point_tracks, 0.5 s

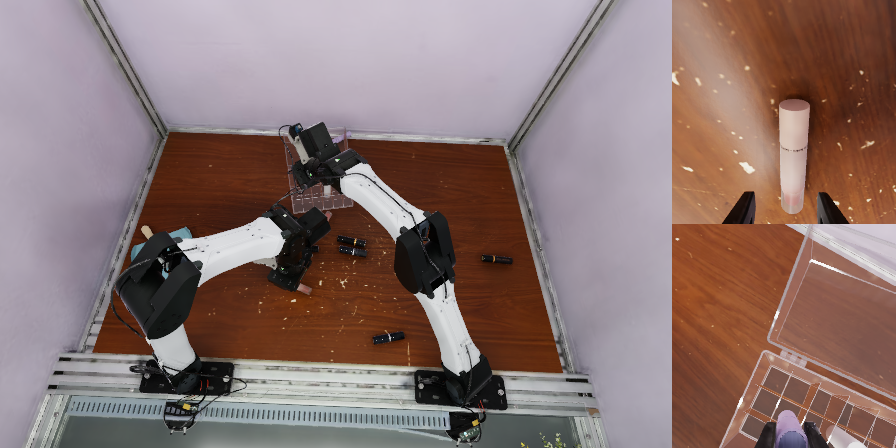R -85 -142 964, -40 -12 91, 83 -48 30, 15. L -105 139 901, -3 52 85, 43 -76 48, 37. Camera 898, 2 -51 -86
0: (320.3, 169.4, 0.855)
1: (298.1, 172.9, 0.959)
2: (309.5, 167.1, 0.969)
10: (289.1, 259.1, 0.799)
11: (298.7, 271.1, 0.915)
12: (287.5, 290.6, 0.888)

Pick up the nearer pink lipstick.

0: (320.3, 170.0, 0.858)
1: (298.9, 173.2, 0.963)
2: (309.0, 168.1, 0.972)
10: (290.0, 260.9, 0.815)
11: (299.3, 271.9, 0.932)
12: (288.5, 291.4, 0.904)
